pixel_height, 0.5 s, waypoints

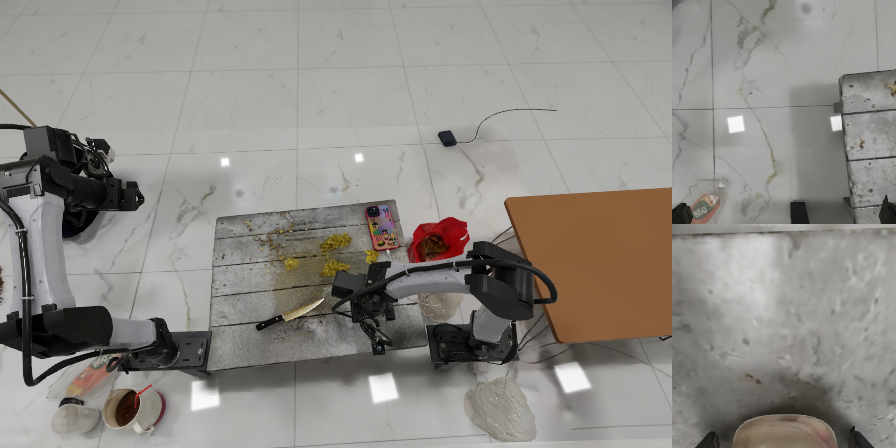R 92 941 266, 1 100 -1, -100 1 -9, 62. L -491 653 448, -1 89 46, 100 0 2, 92. Camera 956, 0 86 51, 100 0 0

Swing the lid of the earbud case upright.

R371314031501520501501 L119200303
